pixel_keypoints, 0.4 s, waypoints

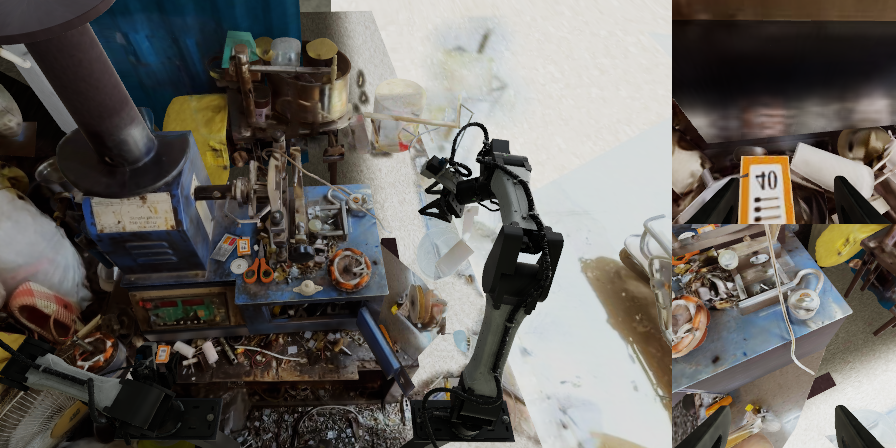R 225 -57 989, -72 16 67, 35 -75 55, 67. L -489 377 1145, 10 -52 85, 100 3 -9, 62. Camera 933, 2 -57 -82

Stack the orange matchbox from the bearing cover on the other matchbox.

R637449494586485493595444496 L307747504339695507314693502
